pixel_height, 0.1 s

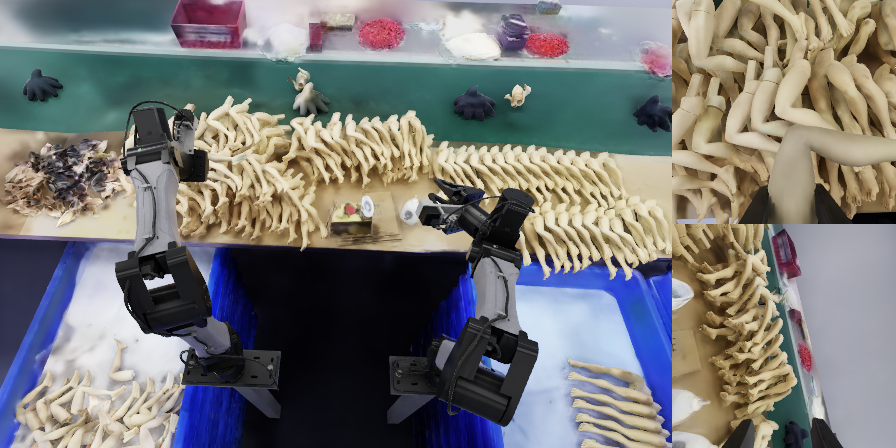R 224 719 526, -53 21 82, 23 -90 38, 35. L -310 725 595, 5 78 62, 100 -1 -7, 23. Camera 951, 1 85 52, 100 -1 0

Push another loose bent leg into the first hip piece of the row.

R426194235511485496501 L210157256507503501477
